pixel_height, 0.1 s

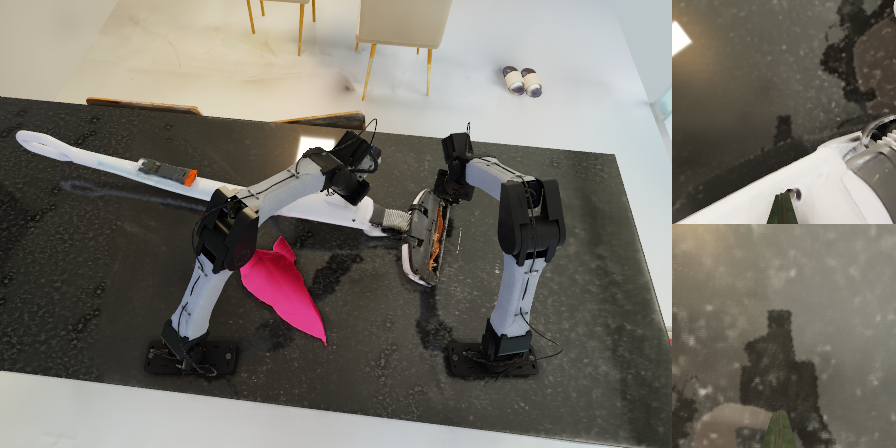R 339 955 653, 14 93 35, 95 -2 -32, 0. L 67 881 603, 34 87 35, 72 0 -69, 0. Camera 989, 1 87 50, 100 -1 0

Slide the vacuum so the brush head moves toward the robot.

R457205033498511501500 L353199080494500506500
